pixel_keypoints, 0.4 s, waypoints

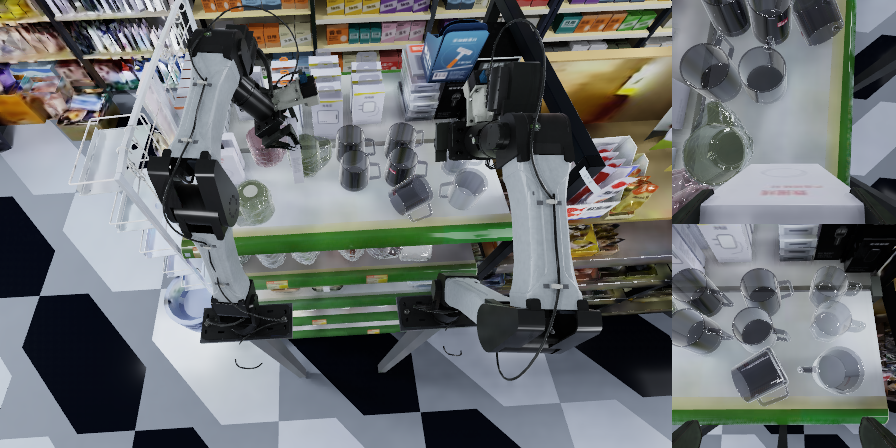R 245 -161 682, -4 -20 98, 100 -6 2, 92. L -90 -198 756, 56 33 76, 15 86 -49, 78. Camera 827, -1 -47 -88

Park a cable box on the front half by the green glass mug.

R652375500595380500653375500 L433347601461426578475381564
